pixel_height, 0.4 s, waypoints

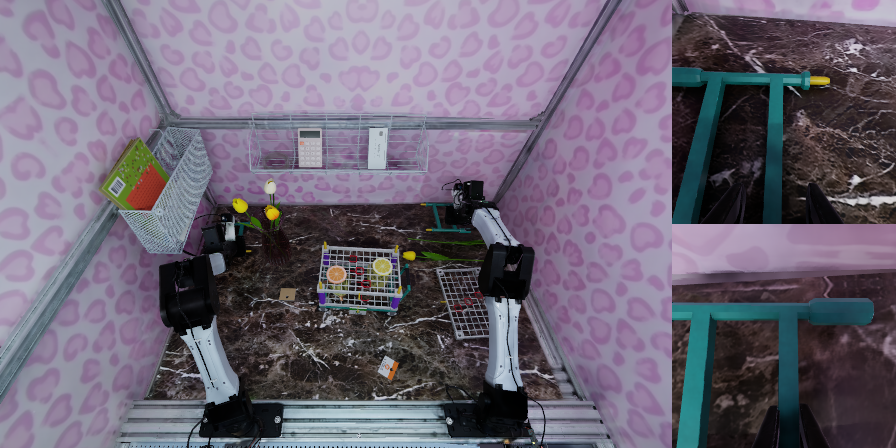R 432 845 720, 3 81 58, 100 -1 -4, 12. L -370 847 618, -5 62 78, 100 0 6, 39. Camera 886, -1 77 63, 100 1 0

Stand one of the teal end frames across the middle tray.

R453215055503500499488 L237241039500500500499
